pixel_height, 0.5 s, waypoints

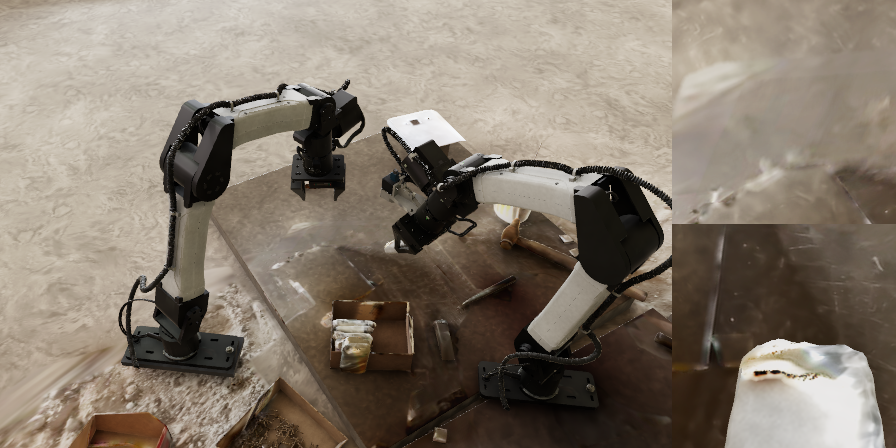R 143 800 791, -29 90 31, 73 0 68, 52. L -33 790 914, 1 98 18, 100 -1 -2, 61. Camera 919, 0 69 72, 100 0 0

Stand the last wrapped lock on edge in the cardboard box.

R365253150464570482478 L311150135538504500499
